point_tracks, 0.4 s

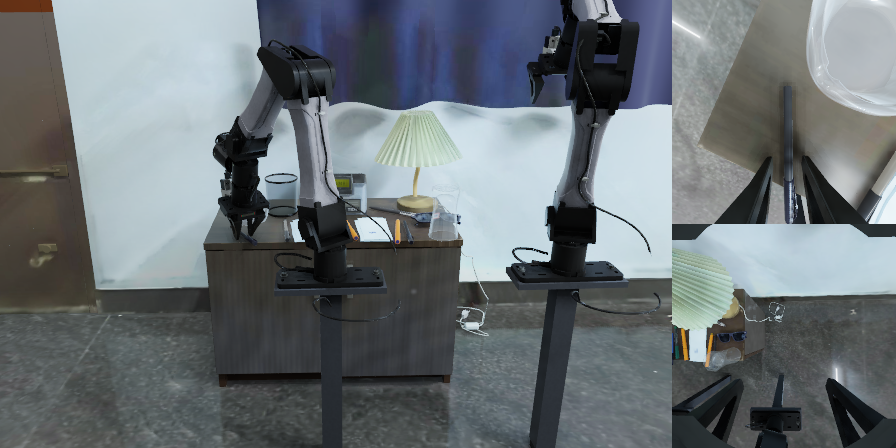R 483 -281 1305, -1 66 75, 100 -1 2, 92. L -218 19 1390, -12 81 58, 86 -21 47, 32. Camera 691, -1 -94 -35
0: (571.7, 48.6, 1.216)
1: (529.7, 96.8, 1.304)
2: (580.0, 96.8, 1.307)
10: (244.7, 189.2, 1.320)
11: (253.6, 229.7, 1.402)
12: (232.9, 234.6, 1.378)

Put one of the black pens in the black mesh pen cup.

10: (242.0, 179.2, 1.321)
11: (249.6, 220.0, 1.404)
12: (228.5, 224.5, 1.378)
